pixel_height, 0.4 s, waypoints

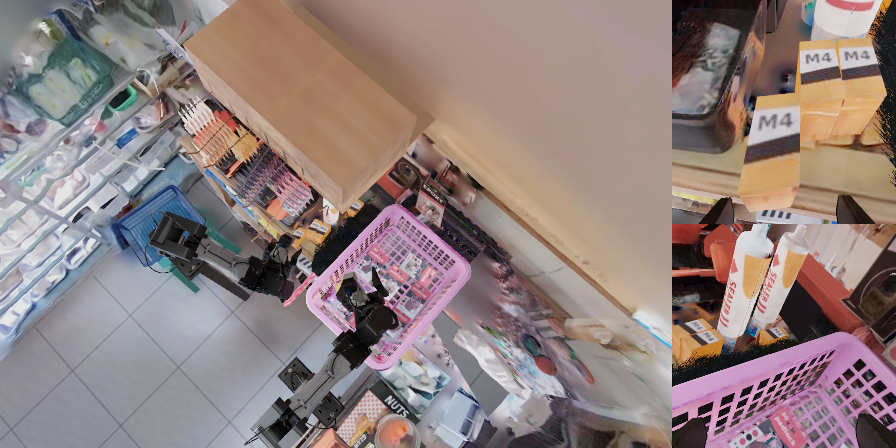R 65 1288 223, -8 31 95, 91 -36 19, 81. L -140 1459 340, 48 52 71, 84 -4 -54, 55. Camera 1501, 0 96 27, 100 0 0

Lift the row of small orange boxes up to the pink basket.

R360275213500500500501 L295242033500503506499
